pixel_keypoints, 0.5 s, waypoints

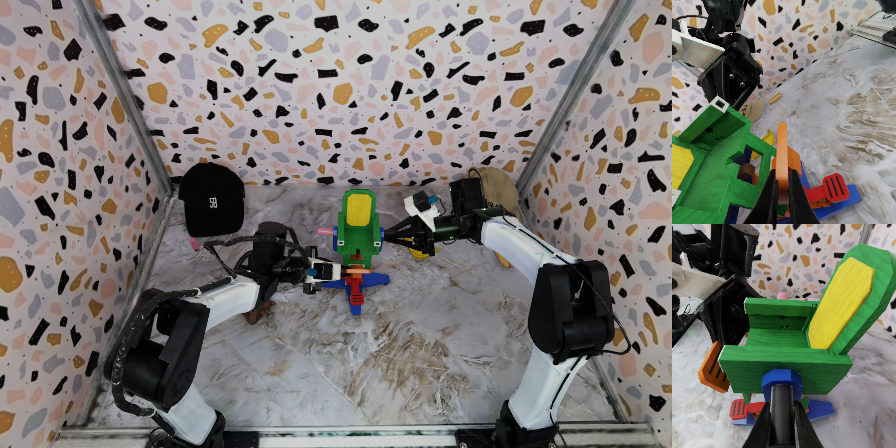R 128 26 841, -97 14 20, 2 -76 65, 13. L 20 104 814, 96 6 26, -3 99 -11, 8. Camera 867, 3 -65 -76

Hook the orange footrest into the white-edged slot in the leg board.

R609506500556522505555512495 L455569502509578502509565501
